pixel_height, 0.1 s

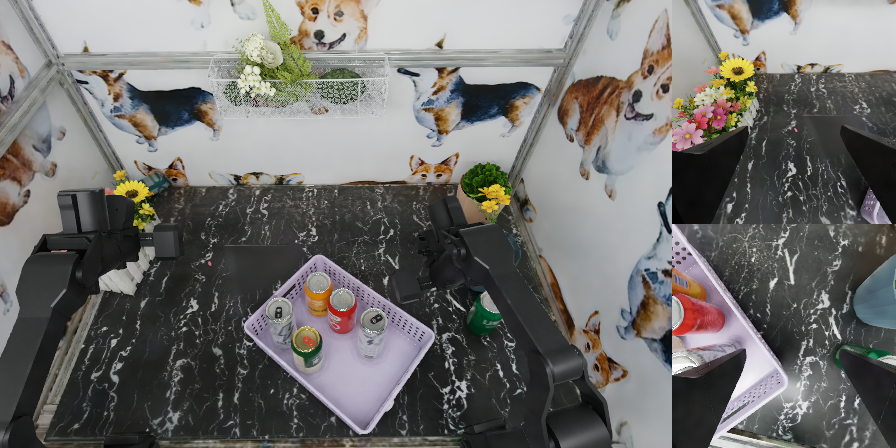R 189 701 412, -8 96 29, 97 0 25, 86. L -363 590 461, -1 64 77, 100 0 2, 86. Camera 880, 0 77 63, 100 1 0

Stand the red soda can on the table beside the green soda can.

R400286179499482500499 L146234290
